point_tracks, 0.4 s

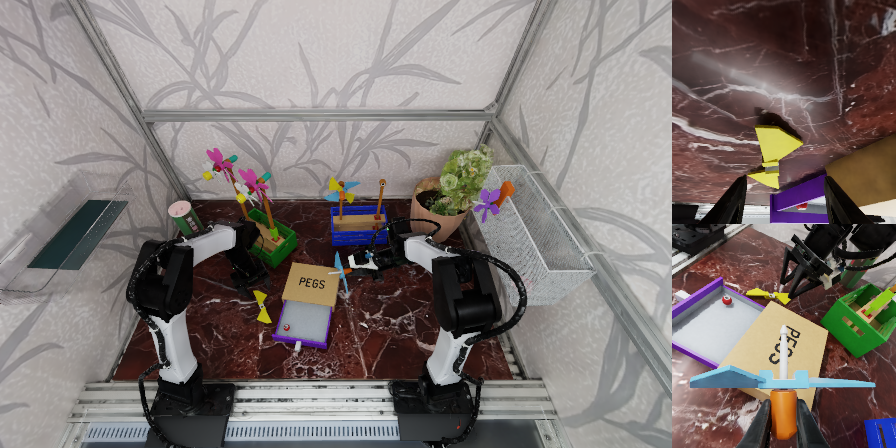R 41 140 858, -89 33 33, -20 -91 37, 17. L -245 214 911, 23 80 56, 85 -44 28, 53. Camera 878, 0 -65 -76
0: (387.6, 259.0, 0.819)
1: (351.1, 276.8, 0.851)
2: (348.3, 264.7, 0.865)
10: (243.4, 264.2, 0.843)
11: (269.5, 285.6, 0.921)
12: (248.2, 297.3, 0.900)

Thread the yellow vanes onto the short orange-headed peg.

0: (387.6, 259.1, 0.819)
1: (350.4, 273.9, 0.854)
2: (349.0, 267.5, 0.861)
10: (245.9, 265.8, 0.860)
11: (270.8, 287.9, 0.934)
12: (249.5, 299.4, 0.911)
